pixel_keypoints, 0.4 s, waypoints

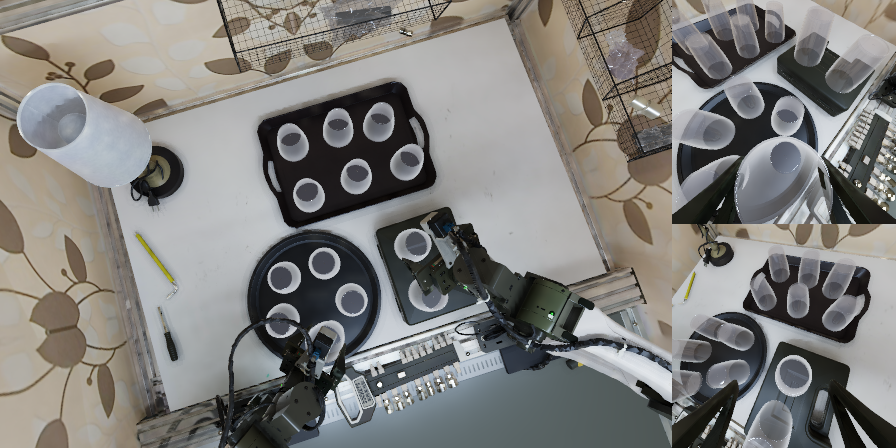R 174 44 757, -50 -36 79, 77 -61 21, 93. L -22 237 797, 41 -54 73, 87 47 -13, 75. Camera 974, 0 -11 -99

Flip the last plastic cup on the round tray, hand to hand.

R648592486566580411598539494 L448743433503673396480655422
